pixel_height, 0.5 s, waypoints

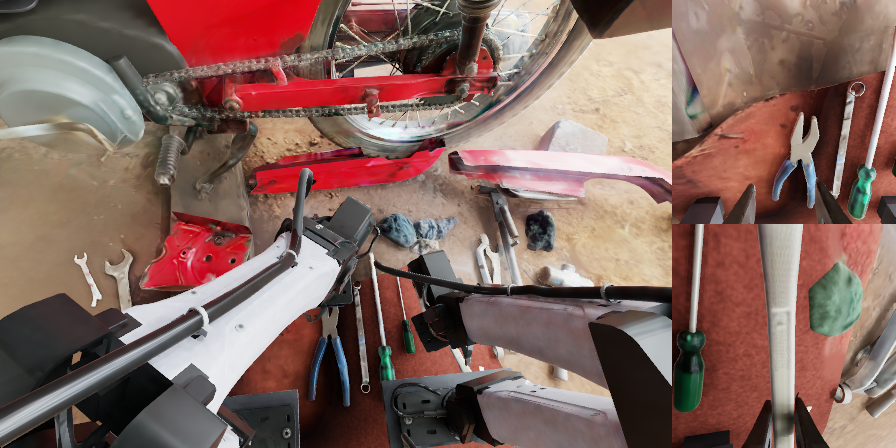R 248 629 87, 32 95 8, 88 -32 36, 13. L -2 553 133, -1 100 8, 100 0 8, 37. Camera 703, 5 90 44, 100 -6 0

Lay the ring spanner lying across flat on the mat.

R442335050499507497487 L318293149500500500501
